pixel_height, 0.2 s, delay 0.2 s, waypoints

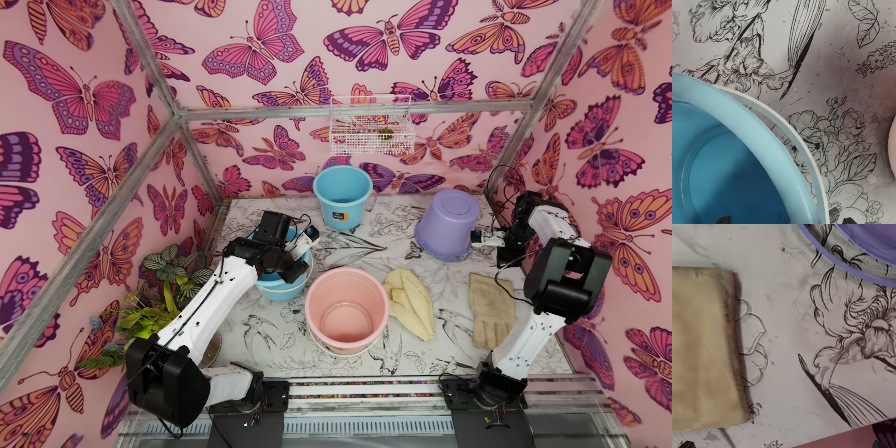R 513 764 494, 5 100 8, 30 -9 95, 74. L -122 673 417, 27 86 43, 66 15 -73, 49. Camera 858, -2 77 64, 100 2 0

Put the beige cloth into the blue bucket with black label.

R502269091472498511501 L266263255500486500501
